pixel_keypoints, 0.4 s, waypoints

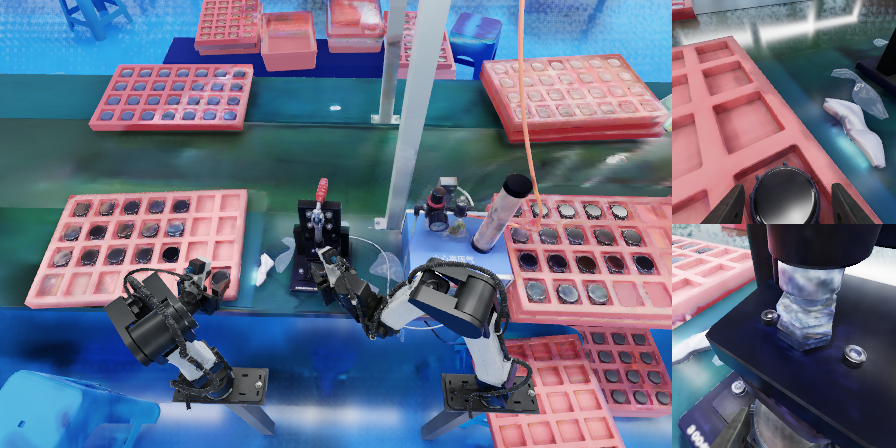R -36 118 1035, -54 -45 71, 82 -46 33, 51. L -311 141 1032, 42 -48 77, 89 36 -26, 58. Camera 978, 0 -56 -83

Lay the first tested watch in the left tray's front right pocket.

R510605508475577512496559508 L347619484392583488364563483
